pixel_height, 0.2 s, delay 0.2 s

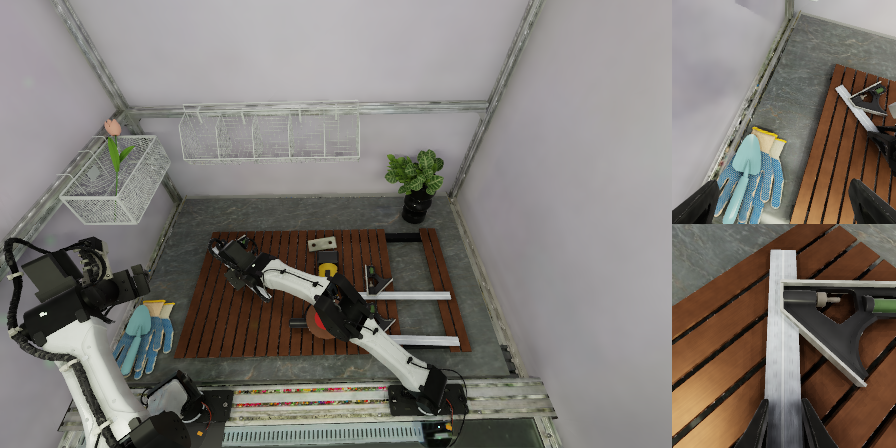R -320 836 486, -50 74 45, 66 -1 75, 25. L -499 613 328, -25 72 65, 93 0 36, 94. Camera 883, 0 77 63, 100 0 0

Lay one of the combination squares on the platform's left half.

R238269047505504503489 L123282270500500500501
